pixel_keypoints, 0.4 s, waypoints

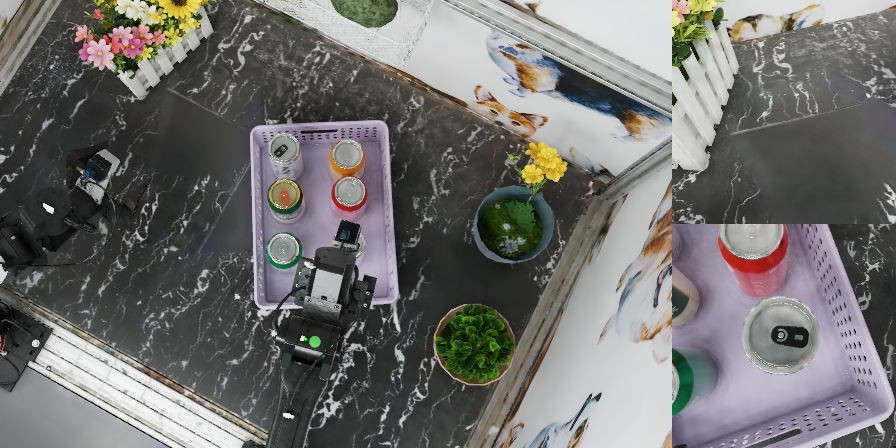R 6 79 1275, 14 -32 94, 96 26 -6, 80. L -366 -104 1379, 56 -66 49, 77 64 -2, 93. Camera 1483, 0 -18 -98

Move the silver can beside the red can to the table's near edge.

R503577584483525577541548577
